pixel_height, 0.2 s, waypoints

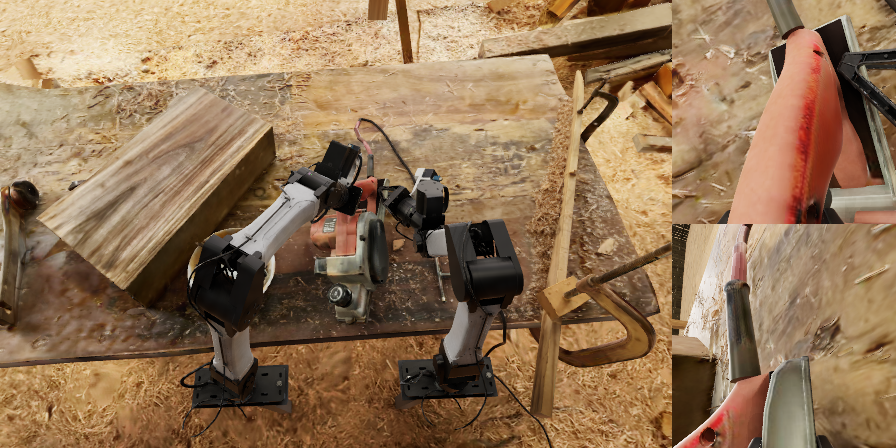R 115 912 562, -50 42 76, 52 84 -13, 25. L 15 844 507, 27 86 43, 90 -6 -43, 40. Camera 971, -1 89 46, 100 1 0

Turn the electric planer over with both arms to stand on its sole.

R385196049507494491475 L345196123506507511460
